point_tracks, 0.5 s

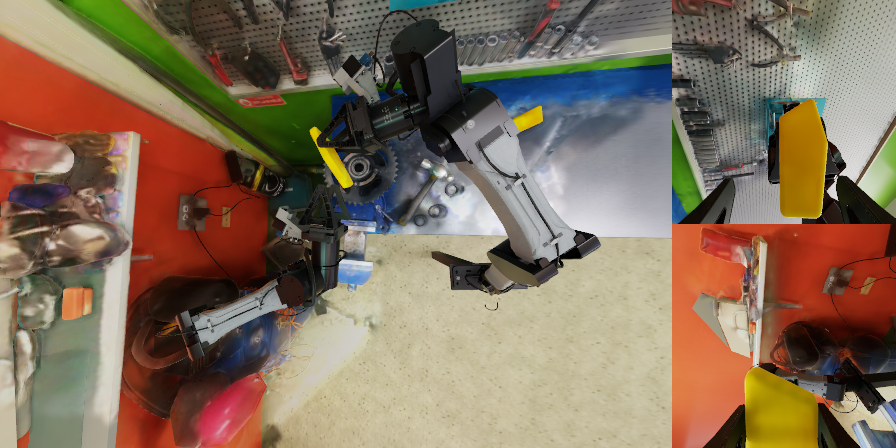R -12 -143 432, -89 22 41, 39 -13 91, 48. L -15 -64 465, 5 -98 -20, -30 17 -94, 74. Camera 826, -20 -4 -98
0: (396.1, 116.7, 0.382)
1: (321.0, 140.0, 0.401)
2: (336.9, 146.6, 0.463)
10: (325.6, 250.7, 0.489)
11: (319.4, 192.0, 0.421)
12: (335.7, 189.8, 0.510)

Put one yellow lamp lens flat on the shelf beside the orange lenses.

0: (396.1, 116.7, 0.382)
1: (322.9, 140.8, 0.407)
2: (335.4, 146.0, 0.456)
10: (324.3, 235.6, 0.471)
11: (316.7, 172.6, 0.401)
12: (336.5, 172.5, 0.487)
